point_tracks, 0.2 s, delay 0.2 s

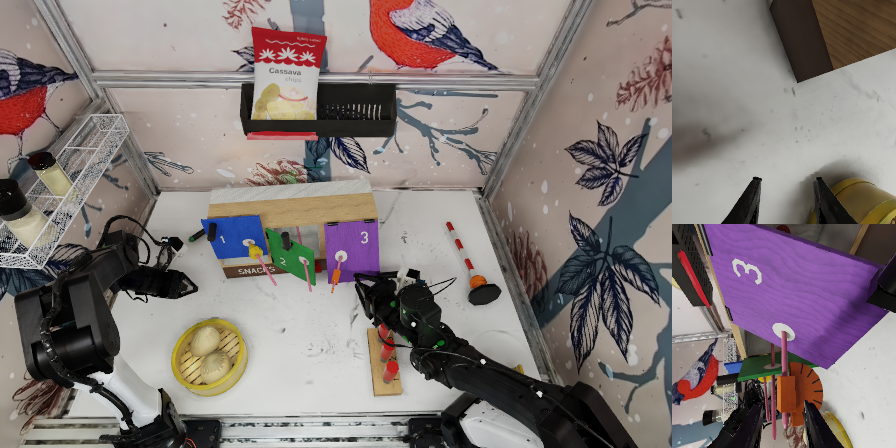R 53 135 799, -61 -44 66, 11 78 62, 28. L -385 167 903, 46 32 83, 88 -2 -48, 35. Camera 883, 2 -63 -77
0: (397.0, 314.5, 0.720)
1: (358.3, 275.6, 0.784)
2: (359.8, 289.5, 0.814)
10: (146.0, 279.8, 0.804)
11: (195.4, 289.0, 0.890)
12: (181.1, 287.6, 0.916)

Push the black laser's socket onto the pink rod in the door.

0: (396.9, 314.5, 0.720)
1: (358.4, 275.5, 0.784)
2: (359.9, 289.5, 0.814)
10: (139.1, 265.2, 0.846)
11: (189.7, 268.0, 0.931)
12: (177.9, 262.4, 0.962)
